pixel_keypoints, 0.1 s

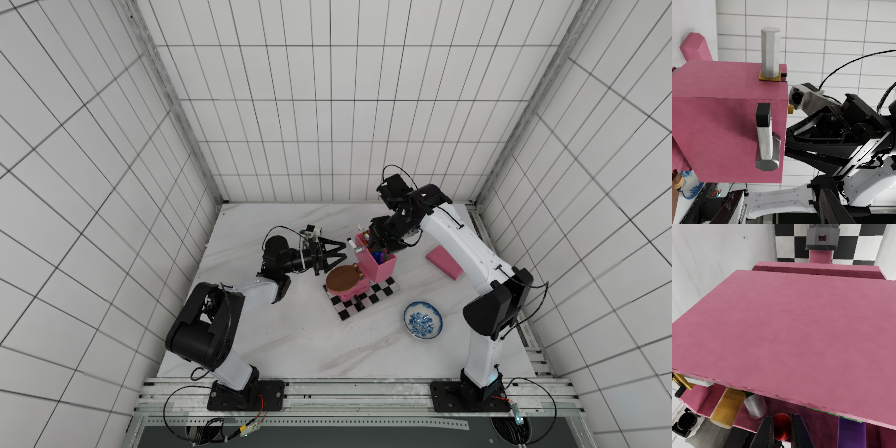R 105 68 777, -41 51 76, 39 84 -37, 12. L 17 78 779, 97 -20 12, -5 -68 -73, 46. Camera 882, 0 -64 -76

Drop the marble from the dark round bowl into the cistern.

R559504502532525505540547498 L465554500505529495506552504
